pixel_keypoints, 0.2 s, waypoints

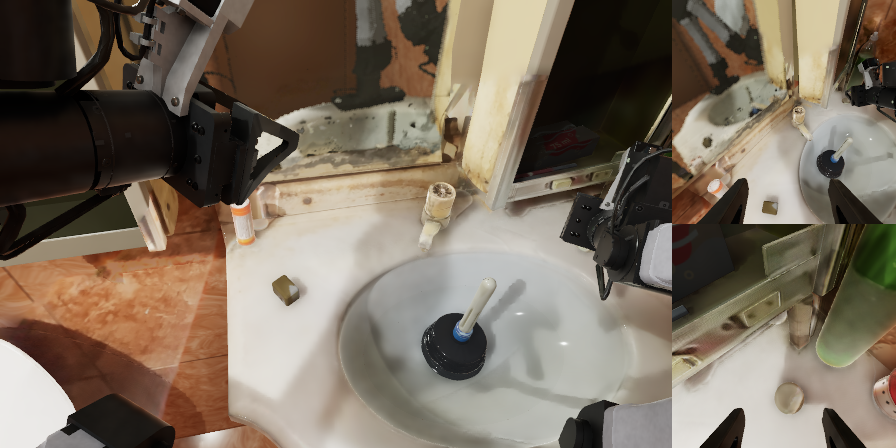R 393 -5 617, 41 -16 90, 88 32 -34, 55. L -64 -81 347, 60 -24 76, 75 49 -44, 59. Camera 543, 0 -67 -74

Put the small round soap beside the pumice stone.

R780523521737487518794516516 L279374498458386495392328502
